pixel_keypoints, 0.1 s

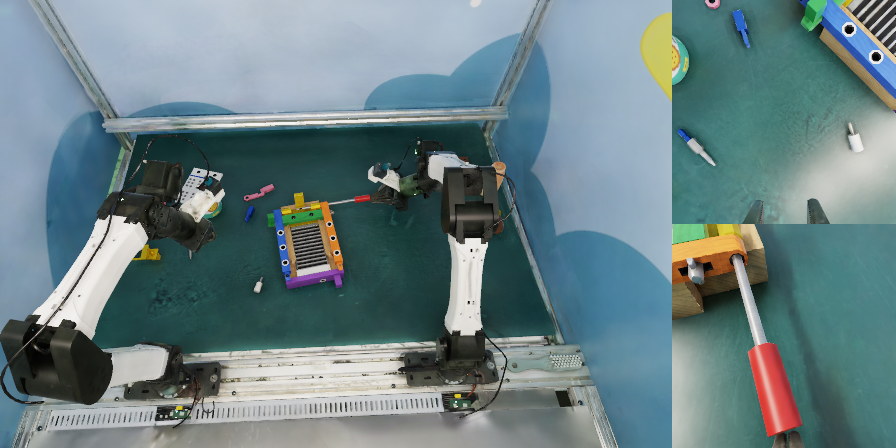R 107 -71 1124, -82 26 51, 8 -83 55, 0. L -283 21 883, 23 18 96, 85 45 -29, 21. Camera 946, 0 -54 -84

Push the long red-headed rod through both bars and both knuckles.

R572438486532463487532454486 L339499500378520501366509499
